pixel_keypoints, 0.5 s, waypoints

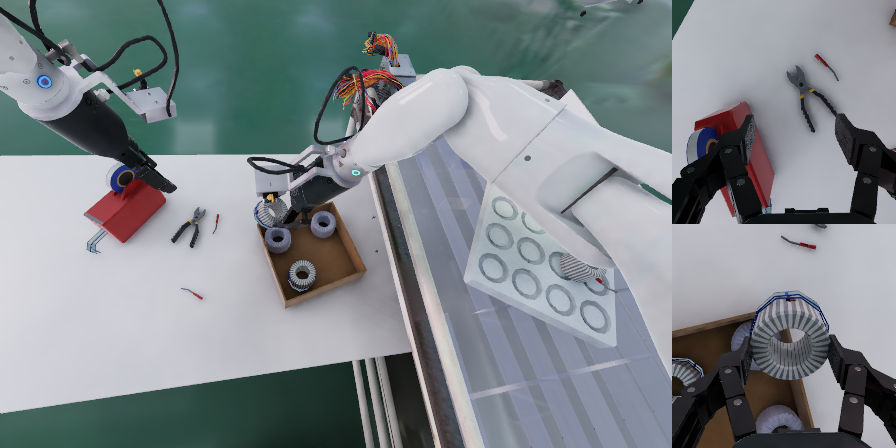R -133 -30 653, -61 26 75, -13 -97 22, 62. L -353 -94 596, -1 27 96, 69 70 -19, 66. Camera 717, 15 -47 -87

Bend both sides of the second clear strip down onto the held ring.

R489471493475521522464482508 L298432578350469580318445557
